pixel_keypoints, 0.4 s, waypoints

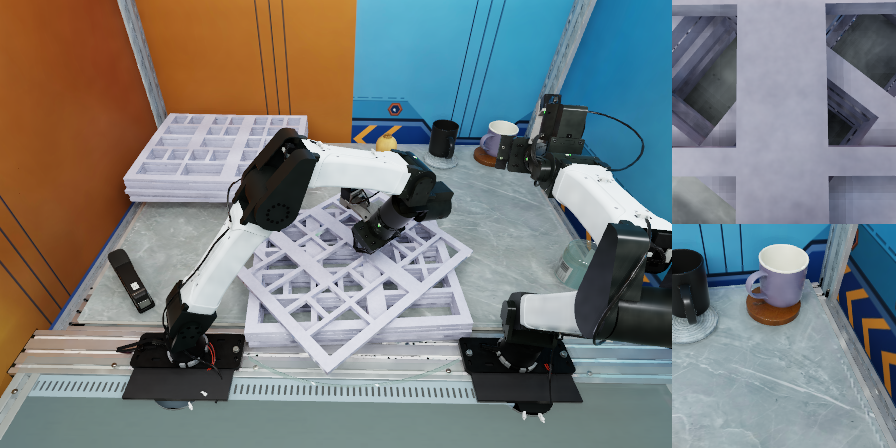R 405 -152 824, 24 -30 92, 97 14 -20, 93. L 60 42 864, -34 41 85, 74 -44 51, 32. Camera 676, 1 -74 -67

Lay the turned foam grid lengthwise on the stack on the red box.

R706405500663388500720396500 L551491494530522485523528504
